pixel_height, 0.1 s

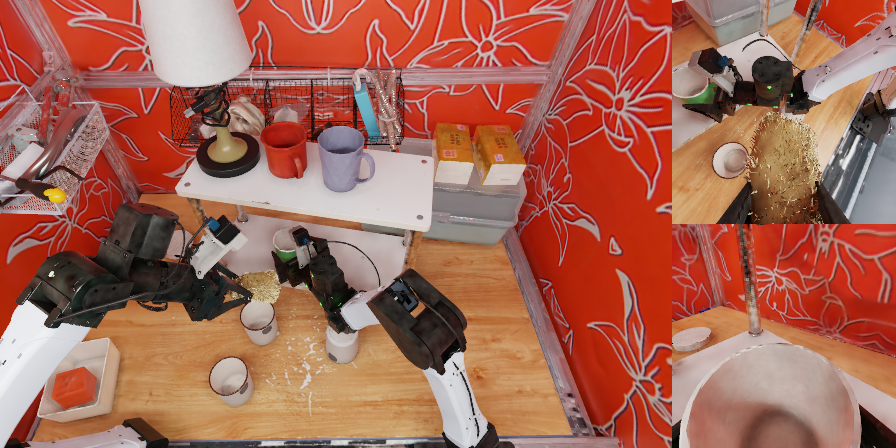R -115 762 569, -55 12 83, 84 0 55, 91. L -163 553 329, 66 68 32, 59 -21 -78, 40. Camera 882, -1 76 64, 100 1 0

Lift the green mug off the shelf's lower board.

R291249114498499498485 L240288329500500500490
